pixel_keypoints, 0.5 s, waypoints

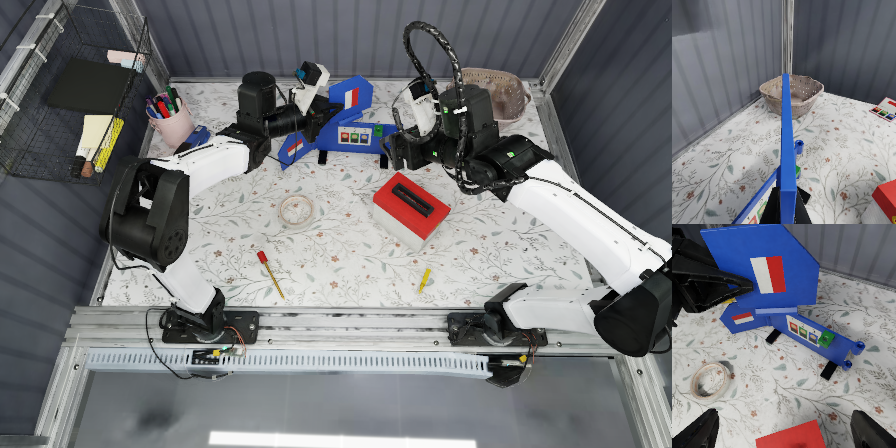R 127 -168 747, -47 -34 81, 86 -40 33, 80. L 2 -248 817, 86 -34 38, 49 77 -41, 4. Camera 840, -1 -47 -88

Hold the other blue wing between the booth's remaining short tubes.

R584349544519324497549348540 L427345504477320514474308491
